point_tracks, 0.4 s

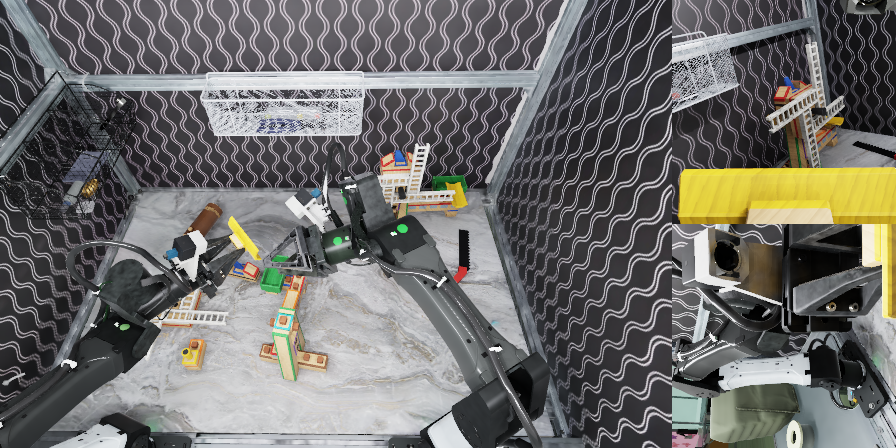R -96 69 639, -95 31 11, 20 28 94, 69. L -196 44 725, 77 -54 34, 63 70 -33, 31. Camera 914, -1 -62 -79
0: (346.3, 243.3, 0.626)
1: (269.2, 259.7, 0.597)
2: (287.3, 269.2, 0.681)
10: (176.3, 283.7, 0.685)
11: (240.8, 256.4, 0.717)
12: (226.5, 237.3, 0.734)

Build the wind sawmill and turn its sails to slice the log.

0: (346.3, 243.3, 0.626)
1: (269.1, 259.6, 0.596)
2: (287.4, 269.1, 0.681)
10: (175.9, 296.1, 0.658)
11: (237.3, 262.4, 0.664)
12: (232.1, 253.1, 0.670)
